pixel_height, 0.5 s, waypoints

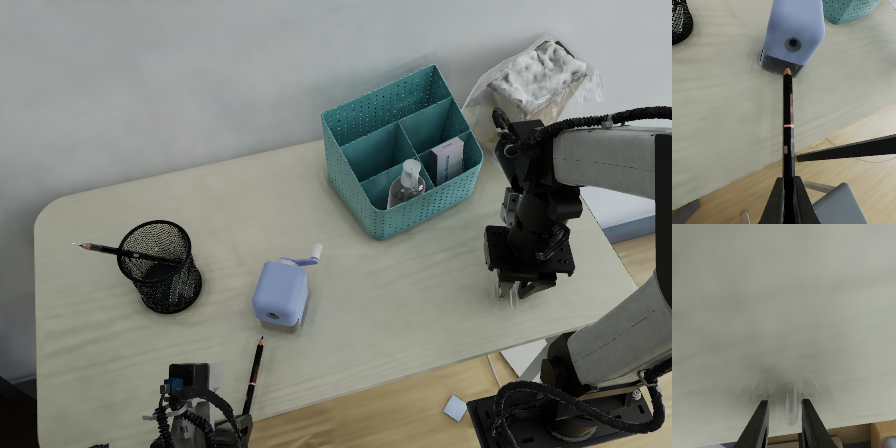R 242 723 352, -1 98 -17, 100 0 -7, 23. L -101 680 164, 33 63 71, 93 -33 -14, 7. Camera 739, 1 85 53, 100 -1 0

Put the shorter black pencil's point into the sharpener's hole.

R510280070502501500557 L242424060500500500493
